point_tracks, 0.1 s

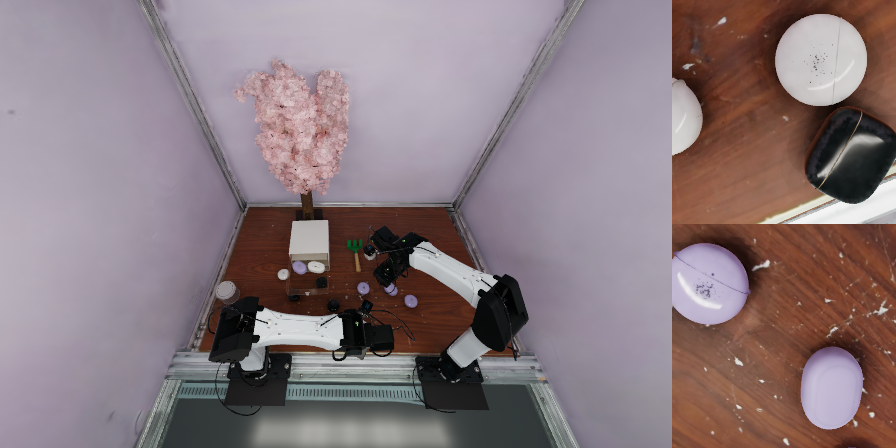R 178 194 812, -4 55 84, 76 -53 38, 45. L 46 358 712, 4 41 91, 87 44 -23, 60. Camera 876, -1 -64 -77
0: (393.8, 264.5, 0.712)
1: (379.1, 283.3, 0.800)
2: (391.2, 272.2, 0.824)
10: (351.6, 339.1, 0.603)
11: (361.9, 344.1, 0.703)
12: (339.5, 330.0, 0.721)

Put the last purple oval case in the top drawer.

0: (400.7, 265.8, 0.723)
1: (383.1, 282.2, 0.813)
2: (395.0, 272.3, 0.838)
10: (356.8, 338.7, 0.608)
11: (369.0, 347.5, 0.700)
12: (347.3, 330.9, 0.728)
